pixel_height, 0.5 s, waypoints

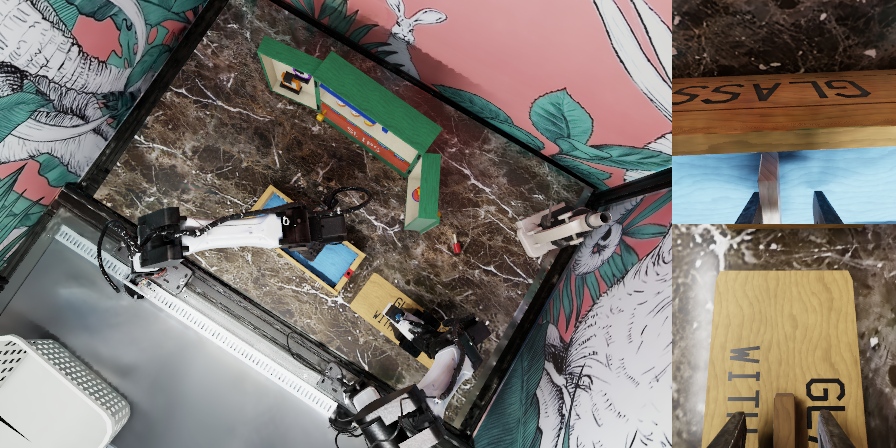R 153 1193 -88, -49 79 37, 60 0 80, 40. L -75 1161 100, 2 100 -1, 79 -2 -62, 29. Camera 1229, 0 99 12, 100 0 0

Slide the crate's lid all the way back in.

R399318023500500500501 L301239113501498502501
